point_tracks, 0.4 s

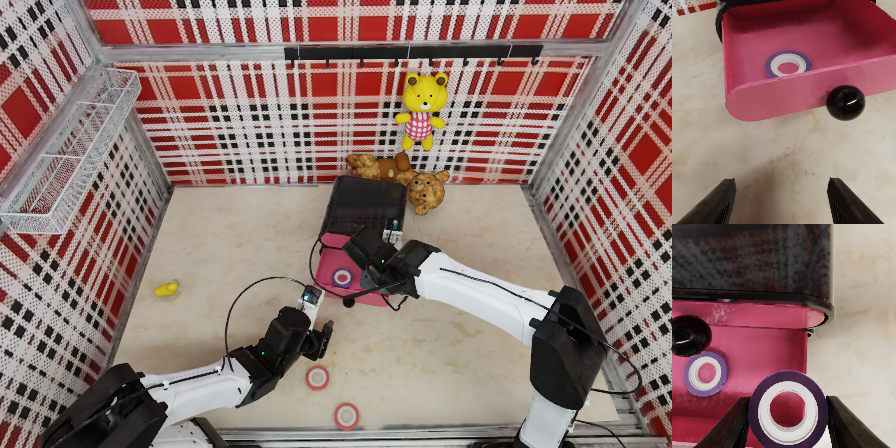R 110 108 872, 8 7 99, 99 13 -9, 51. L -46 211 877, 36 -22 91, 90 35 -27, 63. Camera 896, 0 -63 -77
0: (388.2, 276.2, 0.753)
1: (369.5, 270.7, 0.875)
2: (401.8, 275.2, 0.869)
10: (290.0, 346.4, 0.768)
11: (332.1, 327.2, 0.866)
12: (298.9, 311.5, 0.888)

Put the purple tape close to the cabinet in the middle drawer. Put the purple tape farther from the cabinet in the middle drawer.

0: (365.7, 274.4, 0.799)
1: (356.3, 270.8, 0.922)
2: (380.4, 274.9, 0.914)
10: (290.8, 342.9, 0.761)
11: (335.1, 321.3, 0.853)
12: (301.9, 305.4, 0.878)
